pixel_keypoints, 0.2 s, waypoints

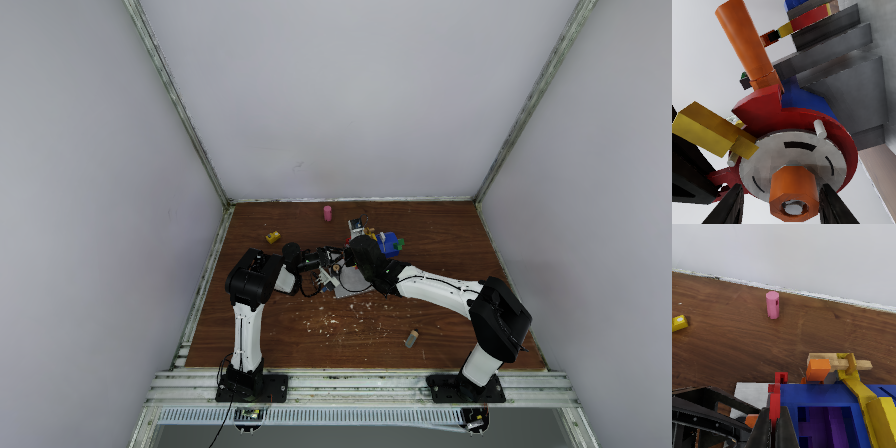R 55 60 885, -22 -38 90, 97 -20 15, 6. L 25 104 939, 96 -22 15, -9 29 95, 52. Camera 910, -2 -64 -77

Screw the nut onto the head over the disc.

R528554500514528501519526499 L473559504506553495507540515
